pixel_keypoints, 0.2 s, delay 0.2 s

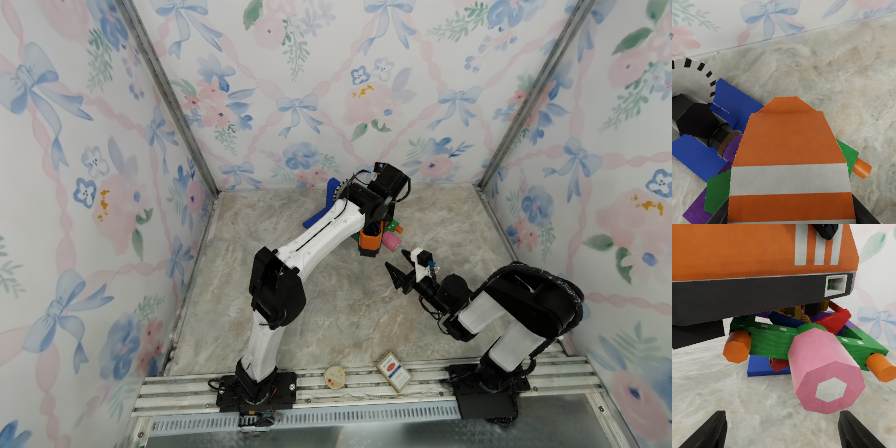R 182 106 828, -62 -61 49, 78 -48 40, 66. L 112 -52 810, 13 -9 99, 98 14 -12, 58. Camera 859, 1 -62 -78

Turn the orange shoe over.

R592597499551563499569542495 L543477509544473514531473503
